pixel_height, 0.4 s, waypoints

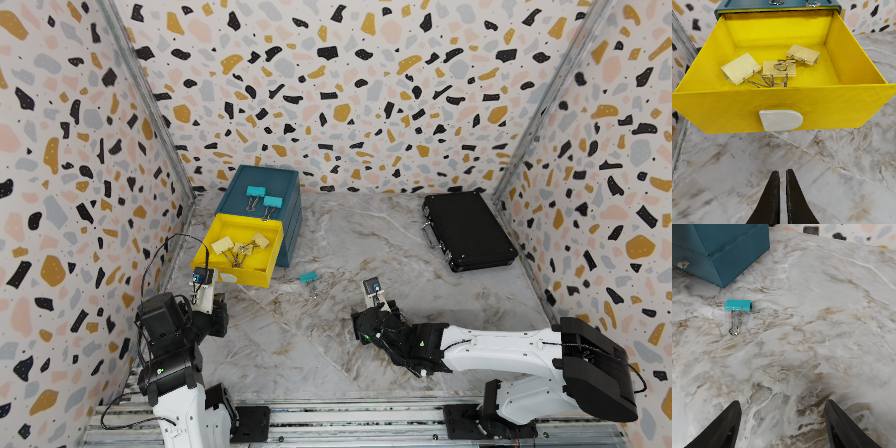R 95 752 376, -28 57 77, 94 -1 35, 61. L -247 680 362, 13 50 86, 99 1 -16, 4. Camera 874, 2 75 66, 100 -3 0

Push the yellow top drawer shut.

R368308127500501501499 L220298193500500500499
